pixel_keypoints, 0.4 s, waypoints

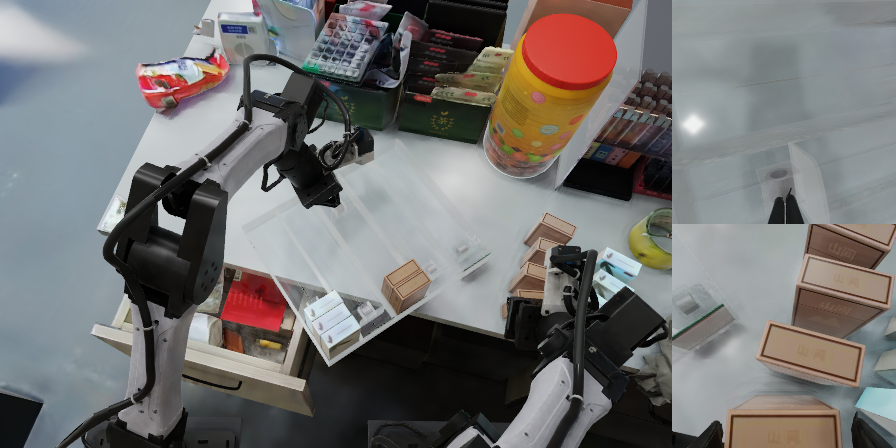R 298 120 804, 6 -25 97, 100 6 -4, 71. L -5 -39 918, 45 45 77, 39 68 -63, 0. Camera 860, 0 -42 -91

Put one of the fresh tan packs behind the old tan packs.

R726674502669617502727624503 L459420524491483524487472523
